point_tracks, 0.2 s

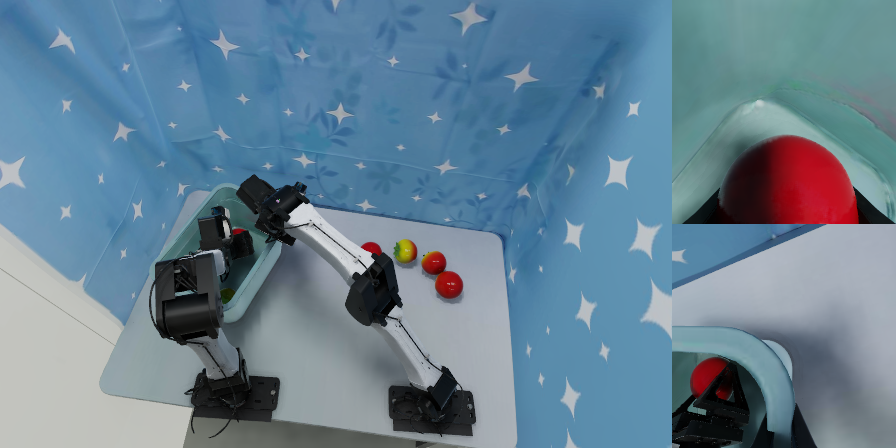R -141 16 980, -8 16 98, 88 47 0, 11. L -281 53 1093, 7 -15 99, 96 -24 -10, 67. Camera 971, 3 -57 -82
0: (278.7, 222.6, 0.862)
1: (276.6, 227.3, 0.980)
2: (286.9, 232.8, 0.980)
10: (224.1, 251.2, 0.974)
11: (253.1, 238.6, 1.088)
12: (225.0, 245.8, 1.097)

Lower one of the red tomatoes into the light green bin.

0: (277.5, 221.4, 0.862)
1: (275.5, 226.5, 0.979)
2: (282.2, 230.3, 0.980)
10: (227.3, 249.5, 0.993)
11: (247.5, 236.8, 1.109)
12: (232.9, 240.7, 1.112)
